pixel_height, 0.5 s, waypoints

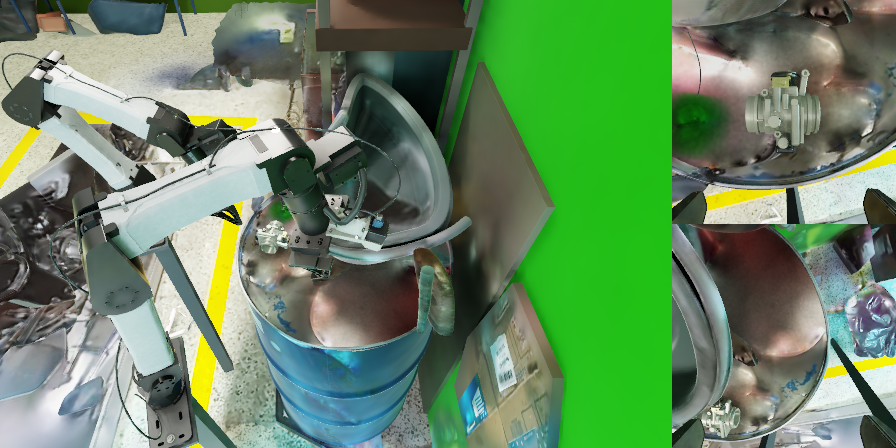R -10 568 414, 25 97 6, -24 12 -96, 91. L -220 721 653, 46 88 -10, -21 0 -98, 92. Camera 858, 0 77 64, 100 0 0

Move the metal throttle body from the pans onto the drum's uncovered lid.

R330250290500500500501 L244205142499501499501
